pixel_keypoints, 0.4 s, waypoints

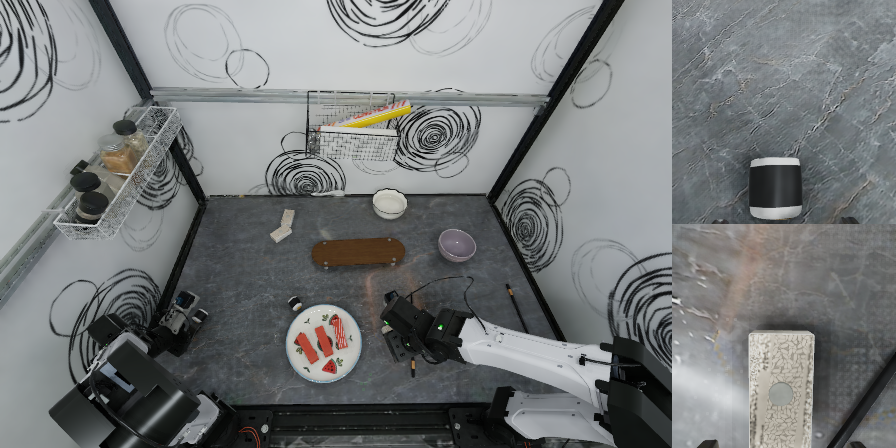R 165 295 728, -12 38 92, 92 -31 25, 60. L -382 257 753, 18 -8 98, 88 46 -12, 50. Camera 800, 1 -64 -77

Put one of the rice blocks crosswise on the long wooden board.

R575671560545679552569663550 L332669560374648553352629550
